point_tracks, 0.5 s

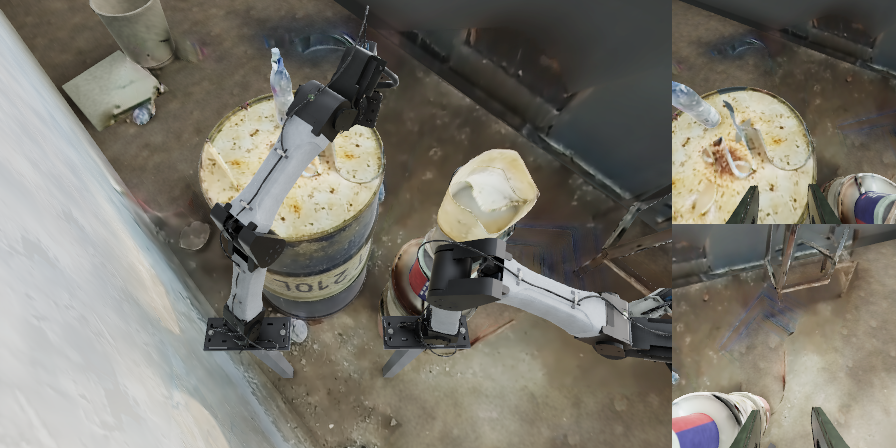R 572 185 777, 62 -6 78, 50 80 -33, 34. L 48 -259 801, 19 -39 90, 96 28 -8, 34. Camera 1842, -1 -46 -89
0: (613.3, 330.6, 0.683)
1: (606.3, 302.8, 0.786)
2: (626.0, 326.1, 0.768)
10: (349.7, 107.5, 0.693)
11: (371.1, 104.5, 0.799)
12: (346.3, 98.0, 0.804)

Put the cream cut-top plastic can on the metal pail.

0: (613.5, 330.6, 0.683)
1: (606.3, 302.7, 0.786)
2: (626.2, 326.3, 0.768)
10: (335.8, 100.3, 0.670)
11: (360.7, 94.5, 0.773)
12: (334.8, 88.9, 0.778)
